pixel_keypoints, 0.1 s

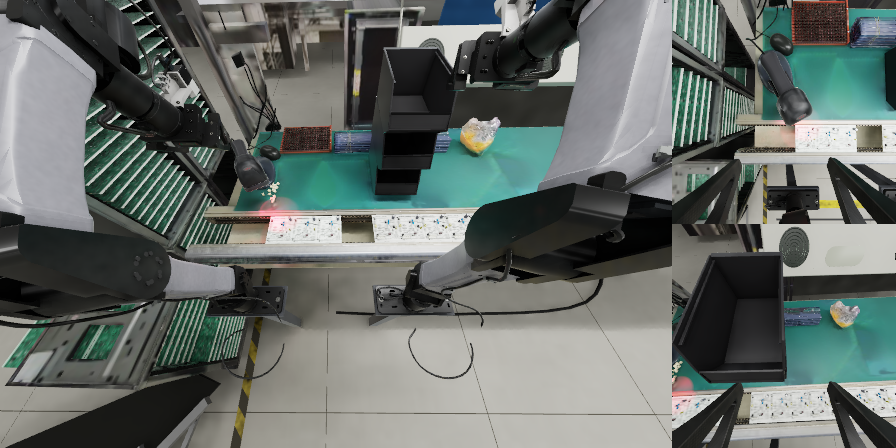R 279 -285 383, 4 -27 96, 100 3 -4, 91. L -294 -175 425, 3 6 100, 100 -2 -2, 92. Camera 565, -2 -52 -85

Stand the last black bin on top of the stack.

R693232492608289493667289495 L316331500
